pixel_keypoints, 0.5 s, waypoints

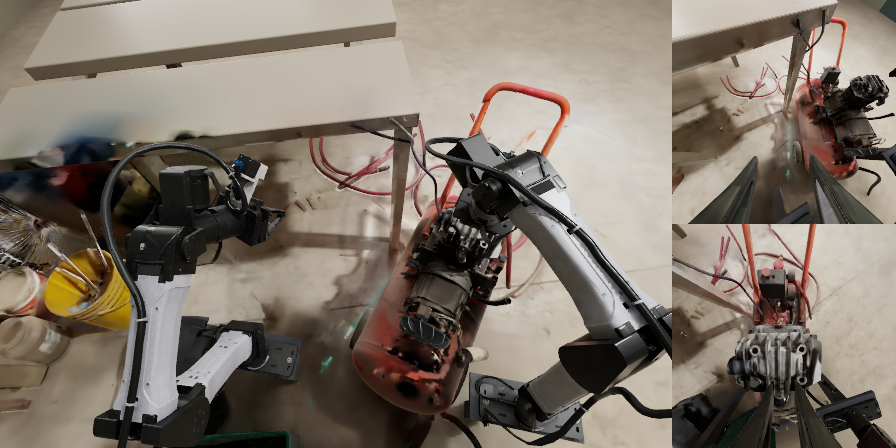R 293 -10 703, 30 16 94, 87 37 -33, 20. L -130 -28 679, 55 -23 81, 81 40 -44, 51. Camera 1343, -9 -49 -87

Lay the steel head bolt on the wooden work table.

R650472495635484495652493498 L385500496447489495424469493
